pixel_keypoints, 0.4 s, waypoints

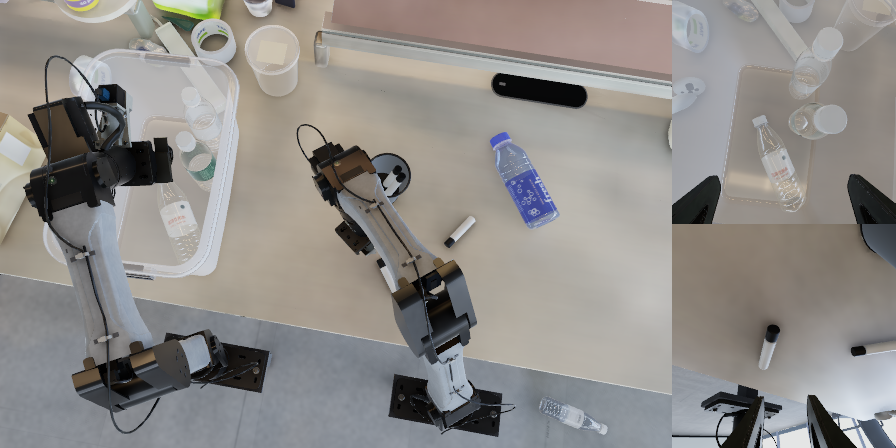R 81 35 979, 33 44 84, 75 -66 5, 32. L -318 -112 851, 5 -28 96, 100 -3 -6, 92. Camera 1064, 0 -24 -97

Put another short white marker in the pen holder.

R529506575532563563557544558 L273418500341396500273400500
